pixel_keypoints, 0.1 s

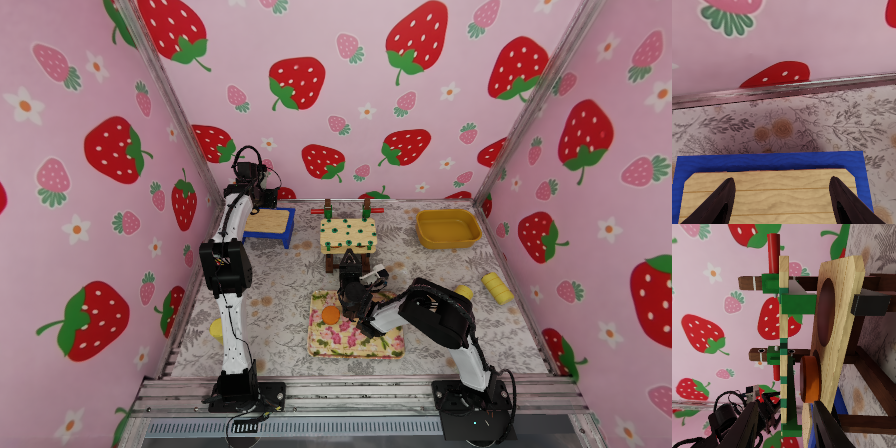R 43 103 881, -2 -79 61, 1 61 79, 42. L -264 -94 1030, 6 -2 100, 99 9 -6, 71. Camera 893, 0 -64 -77

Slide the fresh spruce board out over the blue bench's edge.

R515599500 L419462522440467520420466519
